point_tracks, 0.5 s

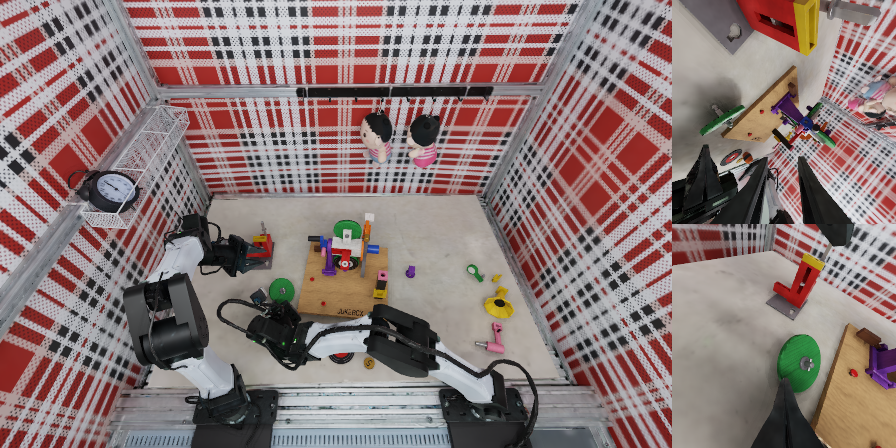R -178 237 877, -32 -34 88, 82 -56 8, 0. L -219 92 855, 72 9 69, 25 -96 -13, 33. Camera 880, 0 -64 -77
0: (282.1, 331.0, 0.771)
1: (272.9, 306.1, 0.876)
2: (278.6, 302.1, 0.878)
10: (218.8, 255.0, 0.772)
11: (262.0, 247.1, 0.851)
12: (258.0, 264.6, 0.858)

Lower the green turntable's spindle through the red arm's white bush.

0: (300.1, 328.3, 0.733)
1: (285.1, 306.4, 0.839)
2: (299.8, 296.2, 0.843)
10: (215.3, 279.2, 0.787)
11: (259.1, 265.7, 0.855)
12: (253.7, 277.2, 0.883)
